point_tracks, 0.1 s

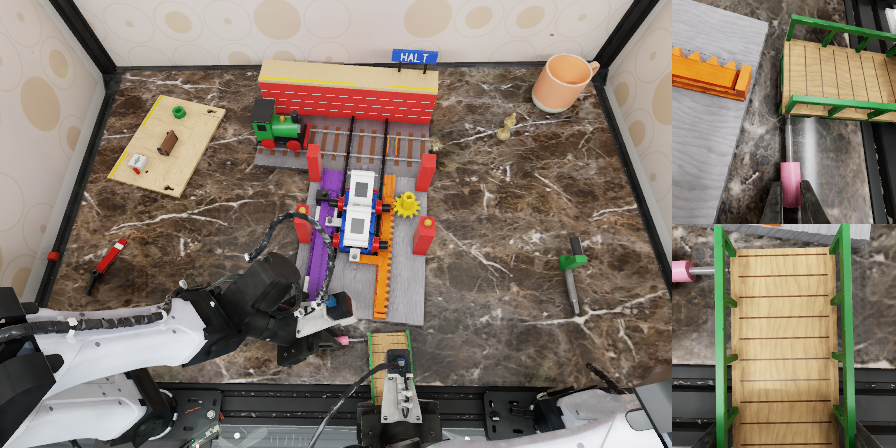R 88 279 608, 3 1 100, 100 -3 -3, 67. L -6 191 666, 73 38 57, 6 80 -60, 12. Camera 702, -3 -43 -90
0: (405.4, 453.2, 0.488)
1: (365.5, 409.3, 0.609)
2: (422.9, 408.1, 0.606)
10: (273.3, 321.9, 0.598)
11: (333.2, 348.7, 0.656)
12: (332.2, 330.0, 0.676)

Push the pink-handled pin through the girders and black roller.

0: (403.4, 453.9, 0.490)
1: (378.5, 411.3, 0.611)
2: (408.9, 410.8, 0.609)
10: (278.9, 320.5, 0.599)
11: (338.1, 344.7, 0.660)
12: (337.5, 333.0, 0.672)
